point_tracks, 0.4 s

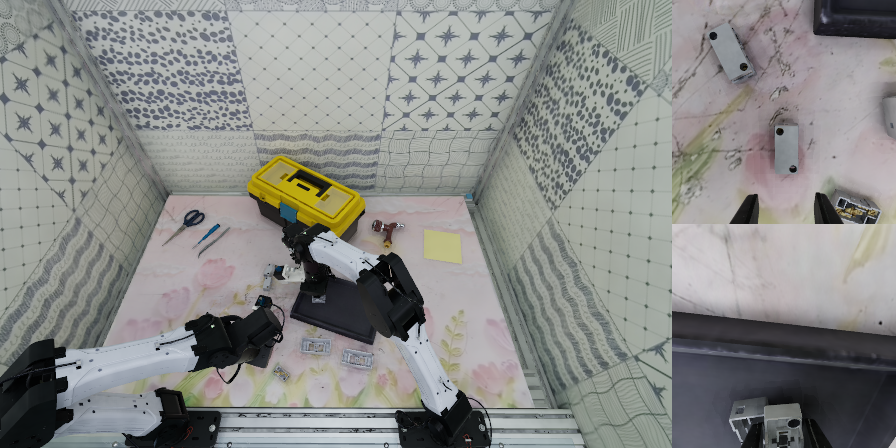R -54 193 944, 1 64 77, 17 -76 63, 22. L -185 300 807, 11 31 95, 96 20 -18, 32. Camera 886, 0 -63 -77
0: (314.9, 268.5, 0.852)
1: (315.8, 297.2, 0.931)
2: (318.7, 284.3, 0.957)
10: (242.6, 348.1, 0.693)
11: (270.9, 348.4, 0.802)
12: (251.4, 342.7, 0.811)

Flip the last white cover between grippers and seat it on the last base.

0: (314.0, 268.5, 0.855)
1: (314.5, 299.1, 0.930)
2: (318.5, 282.3, 0.965)
10: (242.6, 348.1, 0.693)
11: (270.9, 348.4, 0.802)
12: (251.3, 342.6, 0.811)
